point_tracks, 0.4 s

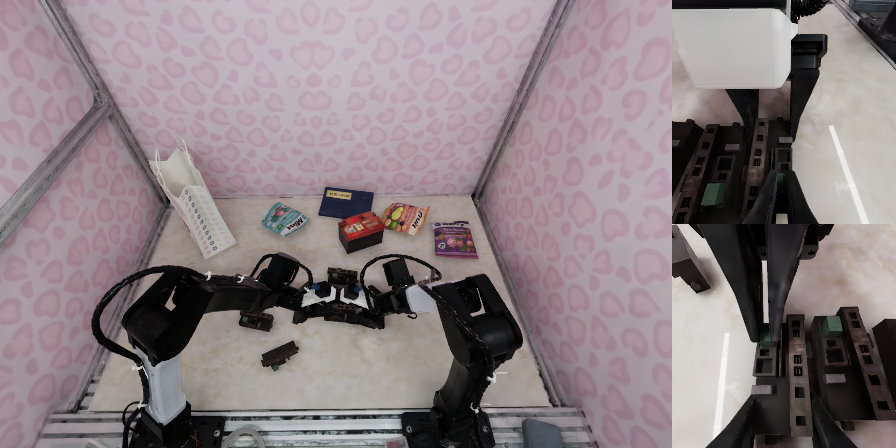R 43 250 918, -77 36 53, 9 -76 65, 41. L -18 239 895, 85 39 34, -9 76 -64, 10. Camera 880, -1 -65 -76
0: (388.1, 303.5, 0.855)
1: (350.8, 324.0, 0.898)
2: (352.1, 303.6, 0.938)
10: (289.6, 297.7, 0.854)
11: (328.7, 316.8, 0.885)
12: (329.9, 306.6, 0.904)

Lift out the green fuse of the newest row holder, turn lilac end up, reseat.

0: (388.8, 308.2, 0.860)
1: (354.2, 323.4, 0.920)
2: (354.7, 316.9, 0.934)
10: (275.9, 286.3, 0.817)
11: (318.1, 304.6, 0.849)
12: (319.4, 297.4, 0.860)
